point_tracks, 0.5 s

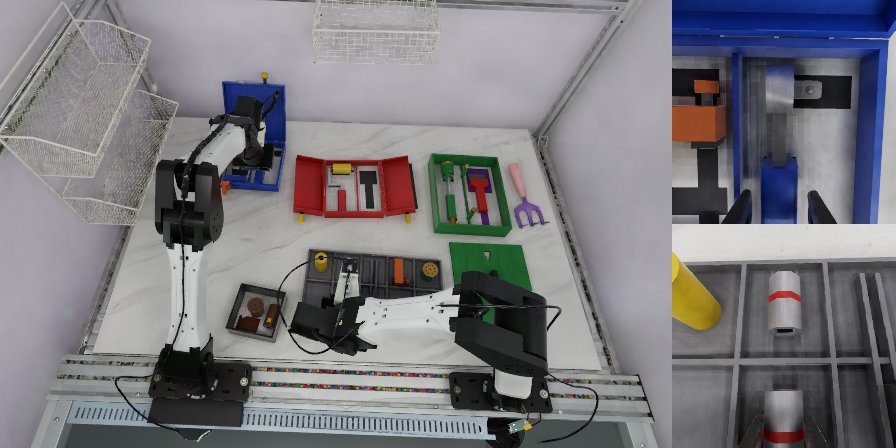R 21 171 863, 3 -17 99, 100 8 -1, 22. L -208 -161 1041, 1 16 99, 100 6 -2, 32. Camera 853, 2 -51 -86
0: (345.1, 321.0, 0.745)
1: (336.0, 298.2, 0.863)
2: (354.3, 299.8, 0.863)
10: (250.0, 150.3, 0.923)
11: (269.5, 166.1, 1.041)
12: (250.7, 165.0, 1.042)

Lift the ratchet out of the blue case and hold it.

0: (345.1, 321.0, 0.745)
1: (340.8, 298.6, 0.863)
2: (349.5, 299.4, 0.863)
10: (250.4, 152.7, 0.934)
11: (269.8, 168.5, 1.052)
12: (251.3, 167.5, 1.053)
